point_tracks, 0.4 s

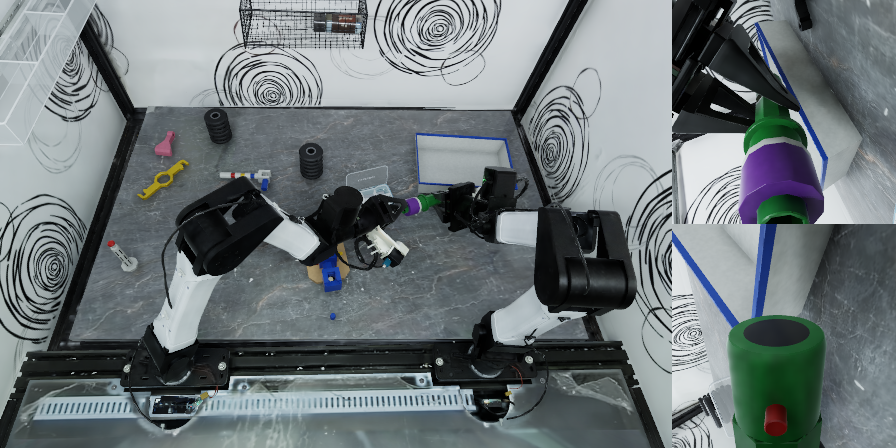R 239 -60 965, -46 -28 85, 12 92 37, 26. L 140 -38 918, 82 -30 49, -38 36 85, 26. Camera 860, 3 -53 -85
0: (474.4, 211.4, 0.863)
1: (436.5, 189.3, 0.956)
2: (437.0, 207.7, 0.973)
10: (355.7, 223.2, 0.859)
11: (393.1, 211.3, 0.937)
12: (403.4, 203.2, 0.898)

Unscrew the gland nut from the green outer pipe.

0: (470.2, 213.1, 0.861)
1: (429.3, 194.4, 0.952)
2: (429.7, 207.9, 0.964)
10: (352.6, 227.4, 0.852)
11: (391.5, 215.6, 0.928)
12: (401.6, 207.9, 0.889)
